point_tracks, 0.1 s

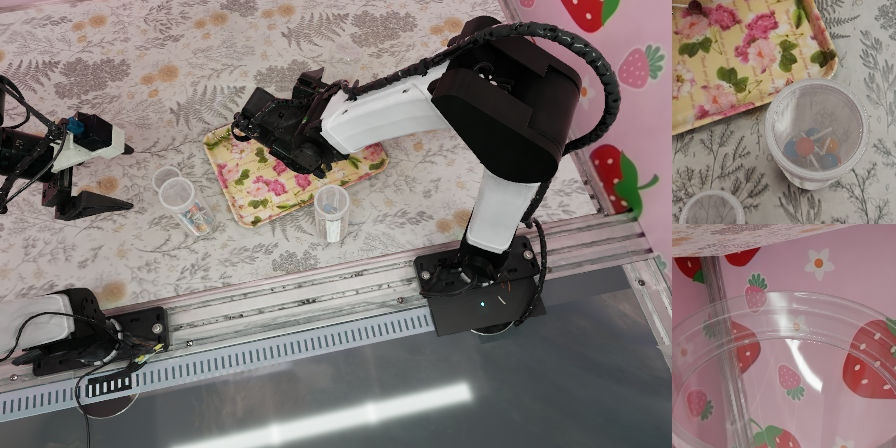R 4 -237 710, 29 -77 57, -93 -36 -1, 55. L -304 -67 613, 67 14 73, 12 95 -29, 85. Camera 710, 1 -36 -93
0: (315.1, 127.3, 0.642)
1: (359.5, 88.9, 0.711)
2: (317.3, 72.3, 0.710)
10: (21.1, 155.3, 0.526)
11: (121.6, 211.5, 0.598)
12: (123.3, 144.0, 0.629)

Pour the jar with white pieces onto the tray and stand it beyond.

0: (316.6, 130.2, 0.644)
1: (359.9, 85.7, 0.702)
2: (325.4, 74.1, 0.707)
10: (19.6, 160.0, 0.521)
11: (121.3, 217.6, 0.585)
12: (124.3, 151.3, 0.623)
